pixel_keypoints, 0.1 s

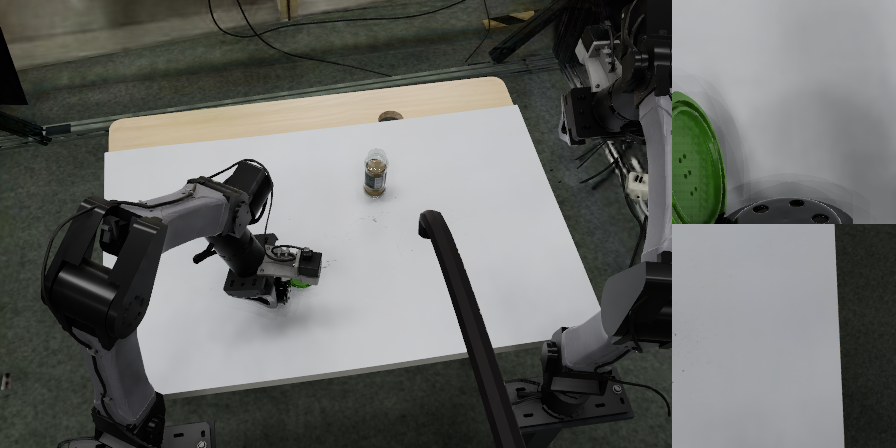R 341 -133 999, -8 12 99, 99 -10 9, 53. L -100 109 1161, 35 58 73, -17 81 -56, 37. Camera 1043, 1 -56 -83

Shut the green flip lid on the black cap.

R756328496698358495719355495 L402523475442584489444567470
